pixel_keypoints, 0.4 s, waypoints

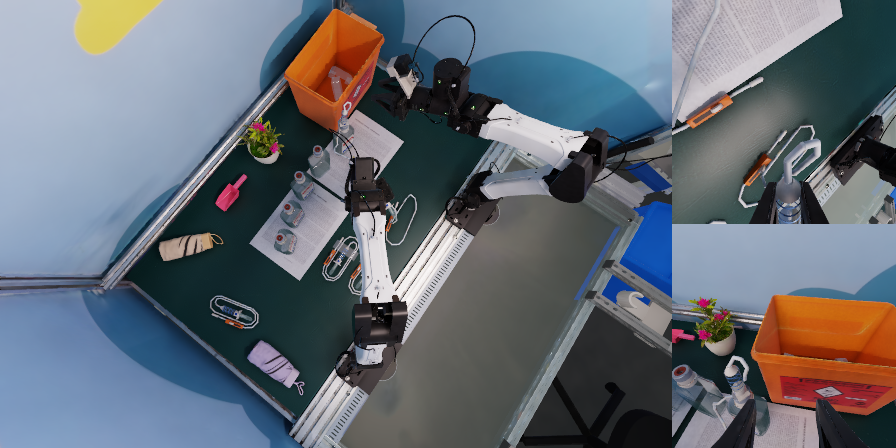R 113 -349 741, -85 -35 39, 44 -88 17, 39. L 132 -88 831, 40 -18 90, 78 -45 -44, 17. Camera 941, 0 -18 -98

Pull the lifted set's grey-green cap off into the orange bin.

R595358521545358501554326505 L524460446542437445537444440
